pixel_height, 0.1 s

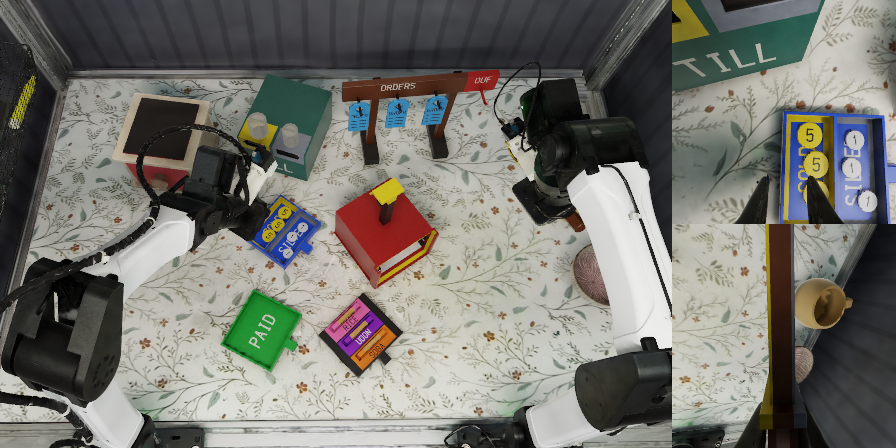R 337 694 340, 37 91 20, 81 -42 41, 18. L -134 872 405, 35 84 42, 82 -7 -56, 24. Camera 928, 1 92 40, 100 -1 0

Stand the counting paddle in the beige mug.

R583198236487486488482 L258215036498504509499
